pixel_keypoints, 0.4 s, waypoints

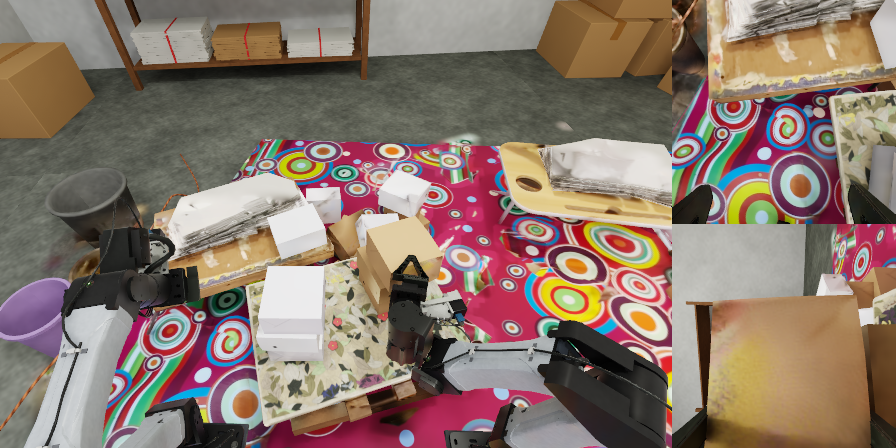R 160 104 731, 22 -69 69, 5 71 70, 80. L -341 134 705, -10 16 98, 98 -15 12, 92. Camera 1026, -2 -68 -73

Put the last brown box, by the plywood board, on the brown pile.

R571647506575554509571593502 L313598500368588500309603499
